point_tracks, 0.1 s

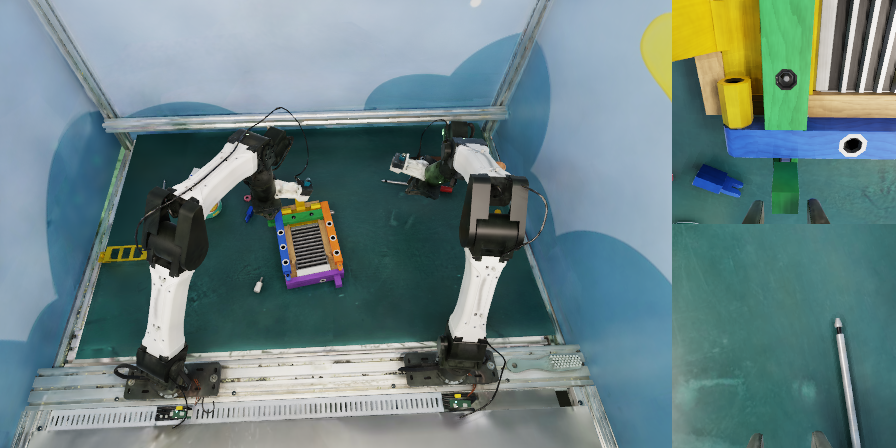R 203 -101 1088, -47 21 86, 27 -89 37, 23. L -168 -29 1025, 1 53 85, 23 83 -51, 21. Camera 946, 0 -54 -84
0: (441.6, 172.3, 0.986)
1: (409.1, 193.5, 1.080)
2: (412.4, 179.9, 1.096)
10: (262.4, 183.8, 0.923)
11: (271.3, 219.2, 1.014)
12: (269.0, 205.9, 1.035)

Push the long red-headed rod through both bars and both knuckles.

0: (456.4, 167.3, 1.012)
1: (418.6, 190.8, 1.088)
2: (420.1, 178.0, 1.110)
10: (260.7, 180.4, 0.910)
11: (270.1, 215.7, 1.003)
12: (267.9, 202.6, 1.023)
